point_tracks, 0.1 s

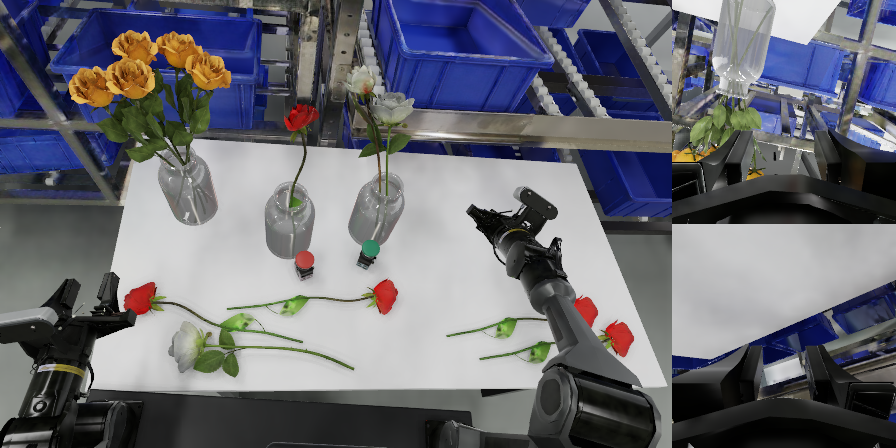R 328 -5 832, 10 -30 95, -83 -55 -8, 33. L -378 95 619, -11 -75 66, -99 16 2, 48. Camera 845, 13 -47 -88
0: (512.7, 241.5, 0.718)
1: (504.7, 228.8, 0.834)
2: (484.1, 214.7, 0.830)
10: (64.9, 360.9, 0.541)
11: (69.5, 288.7, 0.620)
12: (112.4, 281.9, 0.619)

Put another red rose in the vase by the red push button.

0: (531.0, 248.6, 0.735)
1: (519.3, 249.1, 0.854)
2: (501.6, 230.9, 0.854)
10: (64.9, 360.9, 0.541)
11: (69.3, 288.8, 0.620)
12: (112.5, 281.8, 0.619)
